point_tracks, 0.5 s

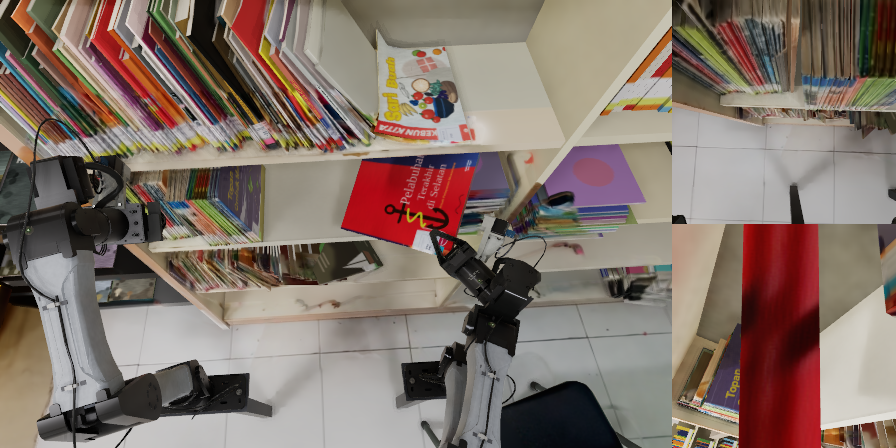R 206 24 815, -57 -69 45, 45 21 87, 19. L -370 -3 737, -2 -5 100, 100 -8 2, 92. Camera 962, -2 -46 -89
0: (479.1, 279.6, 0.761)
1: (434.3, 234.0, 0.799)
2: (438.5, 237.5, 0.832)
10: (100.3, 226.3, 0.617)
11: (167.4, 220.2, 0.738)
12: (106.7, 224.9, 0.736)

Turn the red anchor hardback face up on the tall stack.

0: (487.9, 268.7, 0.808)
1: (451.0, 222.5, 0.848)
2: (450.2, 226.0, 0.866)
10: (100.3, 226.3, 0.617)
11: (167.4, 220.1, 0.738)
12: (106.7, 224.8, 0.736)
